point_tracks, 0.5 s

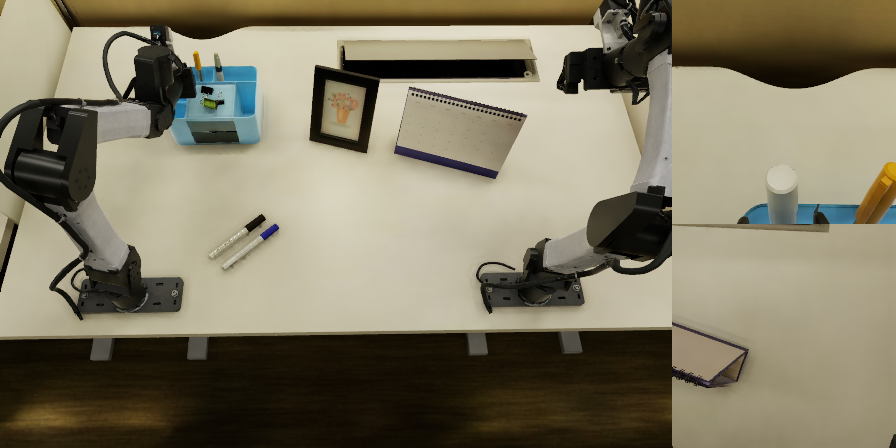R 436 -244 865, -1 -4 100, 100 -4 1, 92. L -348 -340 1095, -6 -63 78, 100 -4 4, 26. Camera 972, 1 -42 -91
0: (631.0, 62.5, 0.745)
1: (556.9, 83.5, 0.864)
2: (621.3, 81.3, 0.866)
10: (165.1, 91.2, 1.001)
11: (187.1, 67.8, 1.096)
12: (165.5, 68.4, 1.094)

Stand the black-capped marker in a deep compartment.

0: (630.9, 62.6, 0.745)
1: (556.8, 83.5, 0.864)
2: (621.2, 81.2, 0.866)
10: (162.2, 87.5, 0.923)
11: (193.5, 76.6, 1.030)
12: (170.7, 72.6, 1.028)
